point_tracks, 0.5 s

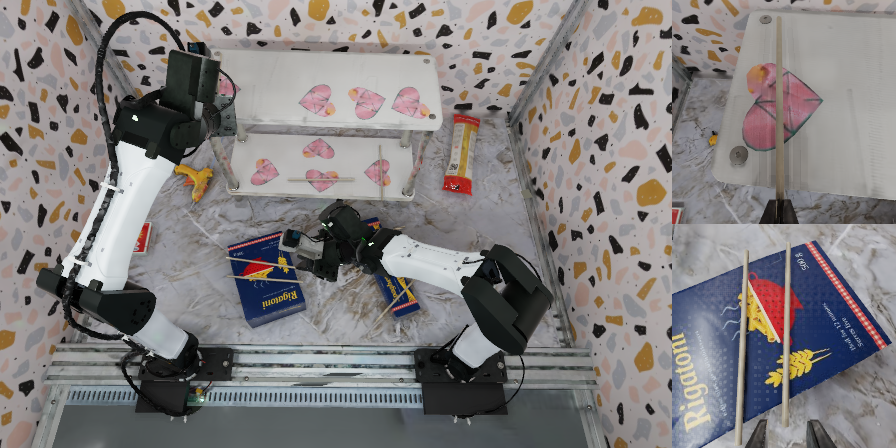R -78 86 897, -73 24 64, 12 -88 46, 23. L -228 -210 744, -7 -38 92, 100 -5 5, 4. Camera 946, 1 -46 -89
0: (340.7, 251.9, 0.820)
1: (300.3, 270.8, 0.887)
2: (303.4, 253.4, 0.907)
10: (198.8, 121.0, 0.633)
11: (221.5, 112.0, 0.744)
12: (208.7, 112.5, 0.743)

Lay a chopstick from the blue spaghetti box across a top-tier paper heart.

0: (340.2, 251.5, 0.819)
1: (299.6, 270.6, 0.886)
2: (302.7, 252.8, 0.906)
10: (200.5, 121.0, 0.639)
11: (222.0, 112.2, 0.750)
12: (211.4, 112.6, 0.750)
